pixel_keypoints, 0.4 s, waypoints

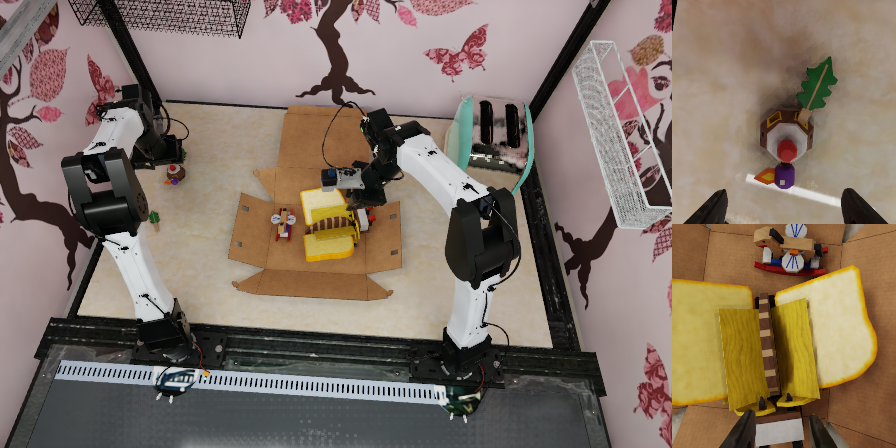R 33 -52 925, -49 46 74, -15 -88 45, 33. L -448 -160 1047, -7 27 96, 98 -15 11, 69. Camera 915, 2 -50 -87

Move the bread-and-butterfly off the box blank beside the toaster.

R537436526510491518506468517 L319383521353408519317417519
